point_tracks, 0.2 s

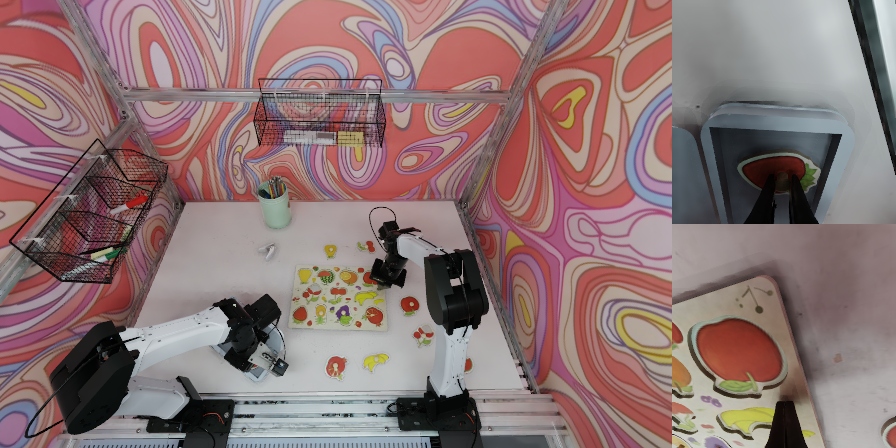R 143 200 974, -20 66 72, 93 36 -8, 0. L -227 364 829, -4 66 75, -50 64 -59, 12. Camera 895, 0 -65 -76
0: (392.9, 265.2, 0.887)
1: (377.5, 285.1, 0.975)
2: (383.4, 287.5, 0.974)
10: (244.4, 340.7, 0.740)
11: (248.8, 362.6, 0.820)
12: (256.5, 352.2, 0.838)

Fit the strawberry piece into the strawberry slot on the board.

0: (392.8, 265.2, 0.887)
1: (377.5, 285.1, 0.975)
2: (383.4, 287.5, 0.974)
10: (244.5, 340.4, 0.739)
11: (250.5, 360.3, 0.823)
12: (255.3, 353.7, 0.835)
